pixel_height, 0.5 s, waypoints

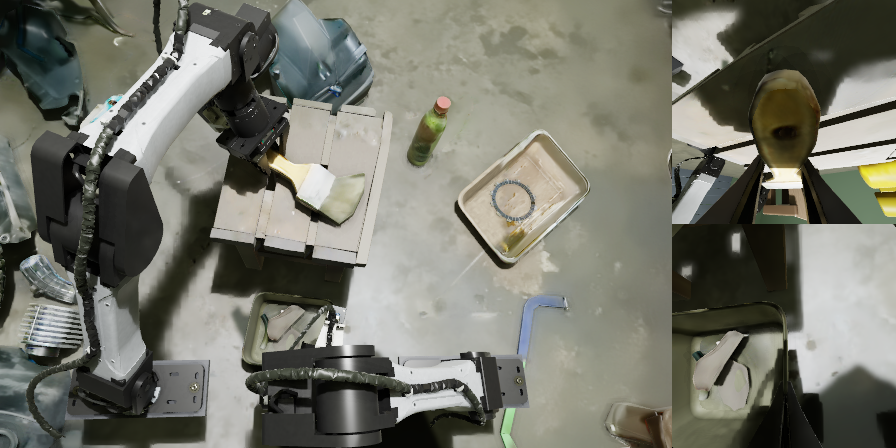R 43 952 75, 8 86 51, 98 3 -22, 3. L -61 659 341, 29 94 -18, 56 -1 83, 39. Camera 1020, 6 94 33, 100 -7 0

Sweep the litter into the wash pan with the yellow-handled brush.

R327345056500502500497 L276169346495500496461
